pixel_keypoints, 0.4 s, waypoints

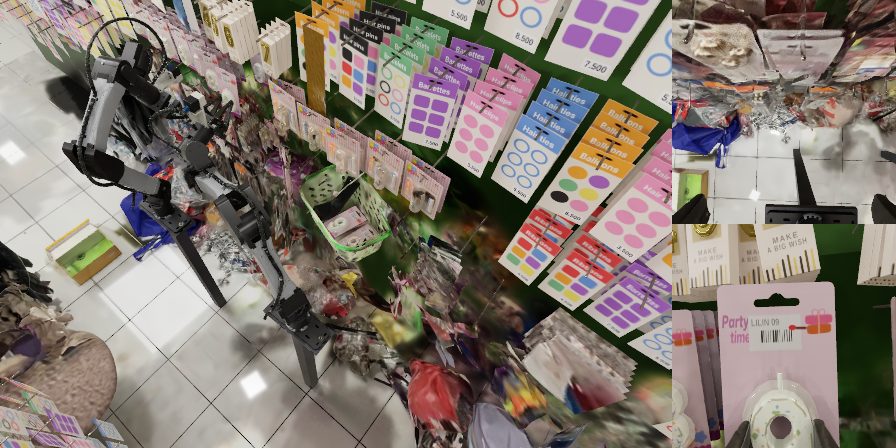R -306 -336 1144, 54 -83 14, 83 49 -27, 36. L -511 -358 1295, 28 16 95, 79 52 -33, 93. Camera 2002, 0 -54 -84

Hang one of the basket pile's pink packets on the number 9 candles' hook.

R363364514381307511393316512
